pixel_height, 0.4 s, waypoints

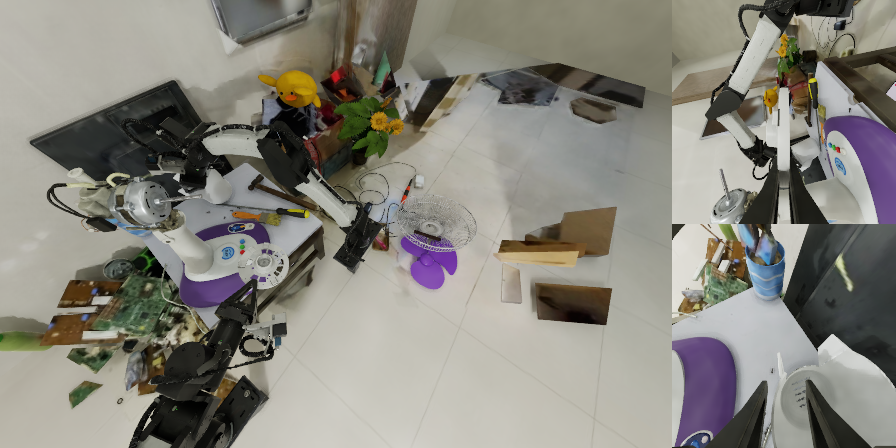R -498 558 465, -65 76 -7, -24 -11 96, 40. L -197 511 122, 23 16 96, -21 97 -11, 9. Camera 700, 0 87 49, 100 0 0

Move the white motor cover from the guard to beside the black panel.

R187178183500500499501 L253285189500500500491
